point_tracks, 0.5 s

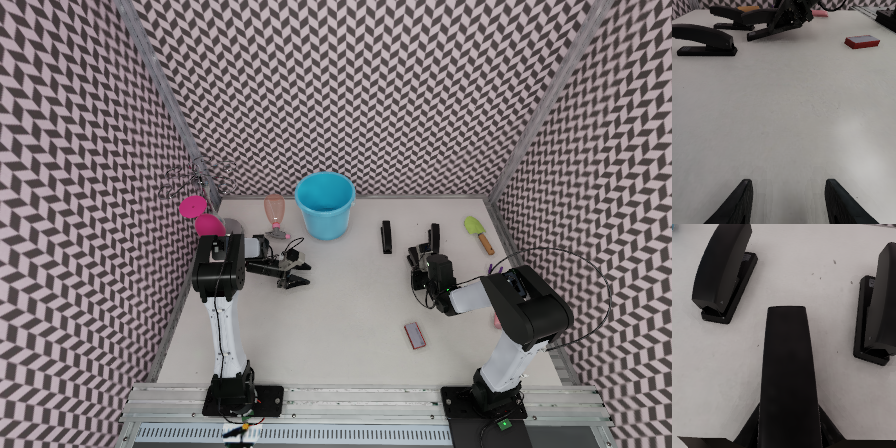R 280 151 982, -10 -22 97, 98 -17 6, 31. L -97 170 963, 93 24 26, -2 76 -65, 51. Camera 885, -2 -64 -77
0: (433.2, 283.0, 0.866)
1: (410.9, 269.7, 0.981)
2: (425.4, 267.0, 0.984)
10: (271.4, 267.5, 0.932)
11: (306.2, 284.5, 0.940)
12: (307.9, 265.8, 0.986)

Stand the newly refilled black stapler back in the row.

0: (423.6, 257.3, 0.898)
1: (408.2, 239.6, 1.008)
2: (419.4, 239.3, 1.007)
10: (271.4, 267.6, 0.932)
11: (306.2, 284.6, 0.940)
12: (307.9, 265.8, 0.986)
